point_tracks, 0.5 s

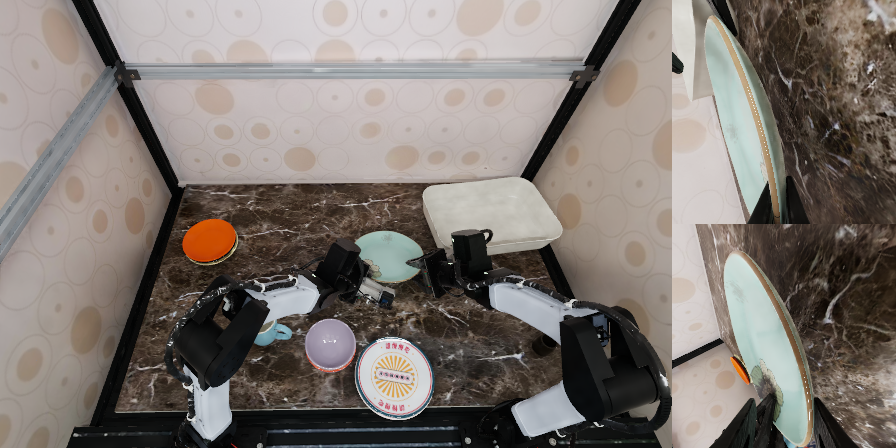R 193 114 919, -57 1 82, 31 93 20, 40. L 82 129 935, 56 0 83, -34 91 23, 8. Camera 894, 1 -62 -78
0: (452.5, 274.7, 0.821)
1: (409.7, 258.7, 0.913)
2: (416.0, 280.3, 0.926)
10: (342.3, 280.6, 0.835)
11: (366.1, 279.5, 0.938)
12: (370.1, 269.8, 0.931)

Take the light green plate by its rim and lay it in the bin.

0: (459.9, 277.8, 0.805)
1: (415.5, 262.4, 0.898)
2: (422.2, 284.6, 0.909)
10: (341.9, 279.4, 0.826)
11: (366.9, 275.7, 0.927)
12: (369.7, 268.8, 0.922)
